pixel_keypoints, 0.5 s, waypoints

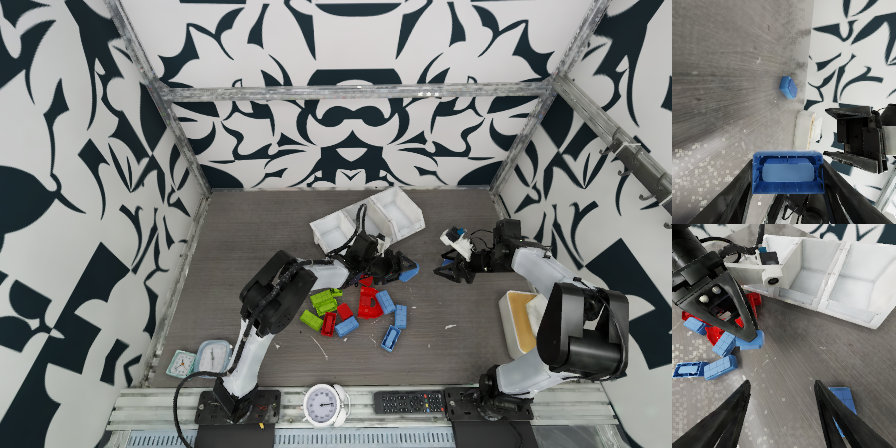R 305 114 869, -68 14 73, 55 -56 62, 63. L 207 138 896, 89 18 41, 43 -58 -69, 63. Camera 884, -1 -61 -79

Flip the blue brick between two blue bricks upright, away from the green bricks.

R641559470589562455598537454 L530550489575537453568562446
